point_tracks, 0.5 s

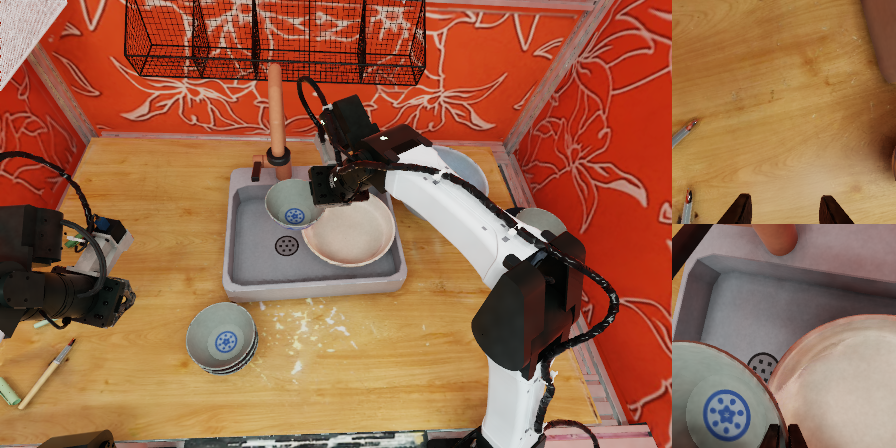R -28 -53 692, -42 18 89, 89 -11 44, 6. L -350 117 583, 3 21 98, 98 21 -7, 38. Camera 717, 7 -56 -83
0: (349.8, 178.1, 0.586)
1: (315.2, 197.0, 0.687)
2: (327.4, 196.0, 0.698)
10: (60.5, 296.2, 0.466)
11: (134.7, 301.2, 0.581)
12: (101.1, 293.1, 0.585)

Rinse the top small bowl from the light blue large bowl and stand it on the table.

0: (347.2, 176.7, 0.583)
1: (312.8, 193.0, 0.685)
2: (322.3, 192.3, 0.694)
10: (60.4, 296.3, 0.466)
11: (134.8, 301.4, 0.581)
12: (100.9, 293.2, 0.585)
